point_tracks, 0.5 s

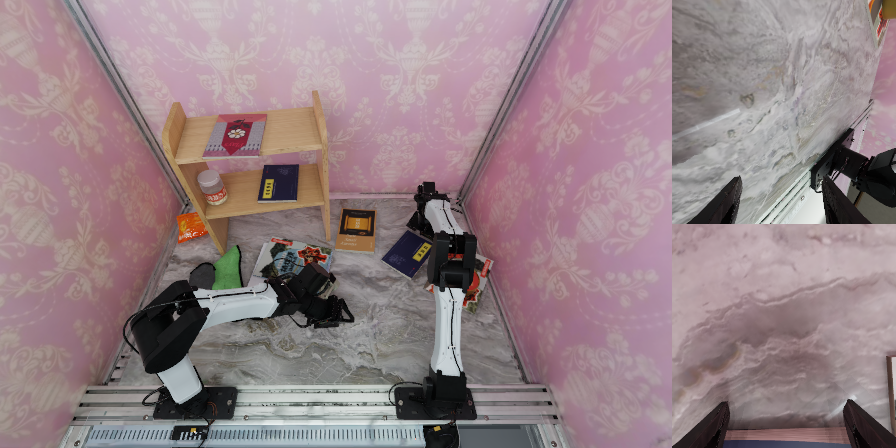R 335 38 1090, 24 42 88, 75 49 -44, 77. L 20 276 829, 70 51 49, 70 -40 -59, 59. Camera 885, 0 -64 -77
0: (426.7, 220.3, 0.985)
1: (414.2, 227.7, 1.111)
2: (437.4, 240.8, 1.069)
10: (311.7, 305.2, 0.770)
11: (353.4, 318.3, 0.806)
12: (333.3, 323.9, 0.853)

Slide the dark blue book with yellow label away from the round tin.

0: (422.2, 226.9, 0.999)
1: (409.3, 234.3, 1.124)
2: (432.0, 247.7, 1.082)
10: (311.7, 305.2, 0.770)
11: (353.4, 318.2, 0.806)
12: (333.3, 323.8, 0.853)
